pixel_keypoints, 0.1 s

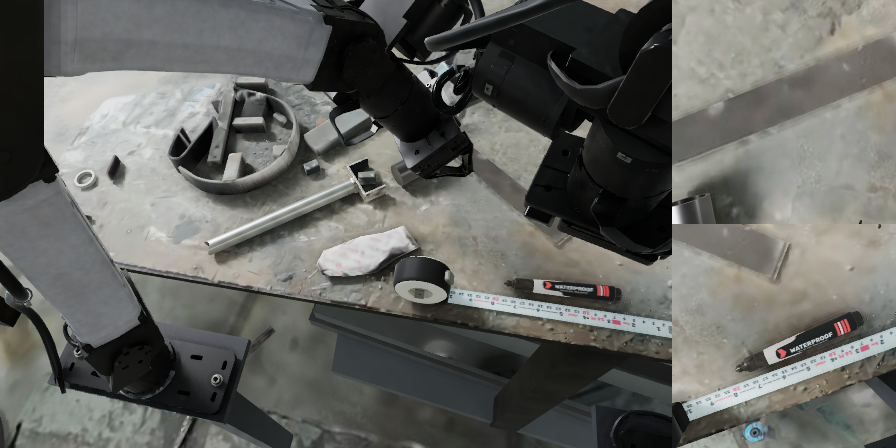R 219 3 418, 28 31 91, 84 39 -39, 48. L 140 -85 561, 63 31 71, 24 79 -56, 49. Camera 548, -11 -52 -85

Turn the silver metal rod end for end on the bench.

R774423430686468456776497469 L531312485598420497573354497
